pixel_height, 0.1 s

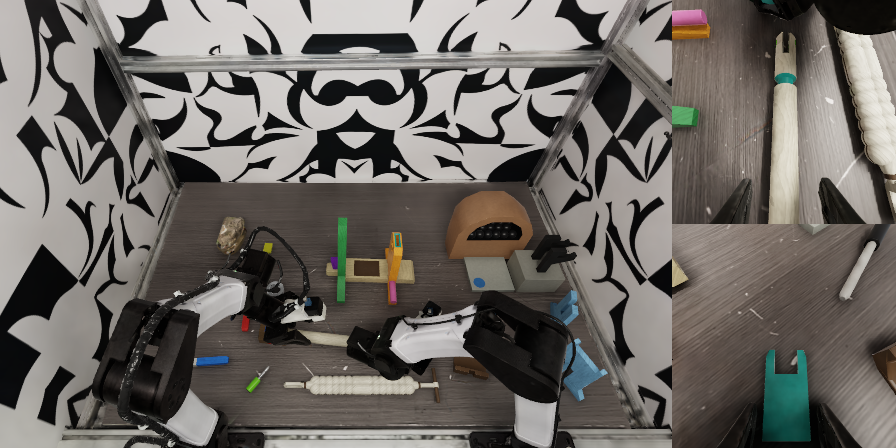R 193 868 358, 47 69 55, 76 -1 -65, 42. L -69 821 359, 67 74 -5, -8 1 -100, 47. Camera 882, 0 78 63, 100 0 0

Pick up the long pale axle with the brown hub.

R416342033499500501501 L307330060500500500501
